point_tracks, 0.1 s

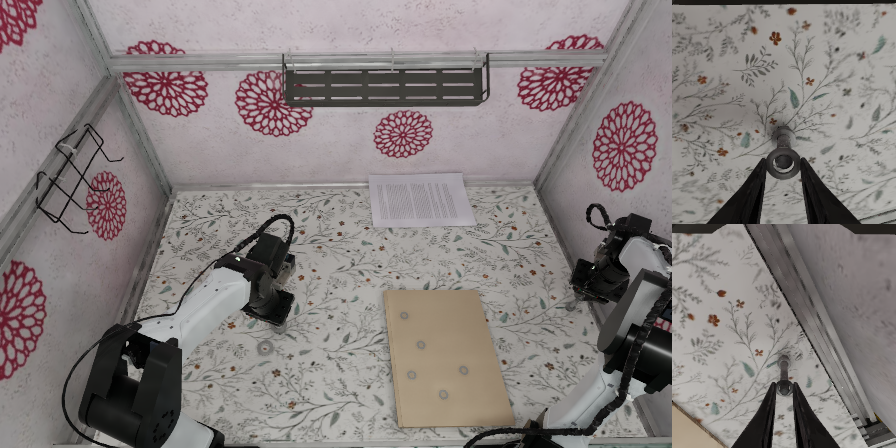R 570 163 914, 10 50 86, 85 40 -34, 18. L -135 197 877, 9 46 88, 93 27 -24, 36. Camera 882, -1 -64 -77
0: (607.6, 274.1, 0.811)
1: (573.7, 290.8, 0.921)
2: (591.3, 298.4, 0.908)
10: (261.4, 296.7, 0.771)
11: (286.7, 316.9, 0.870)
12: (264.1, 308.6, 0.884)

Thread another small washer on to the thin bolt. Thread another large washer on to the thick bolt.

0: (607.6, 274.1, 0.811)
1: (575.1, 291.5, 0.920)
2: (589.8, 297.8, 0.909)
10: (262.5, 297.8, 0.777)
11: (285.4, 318.6, 0.876)
12: (265.7, 311.5, 0.887)
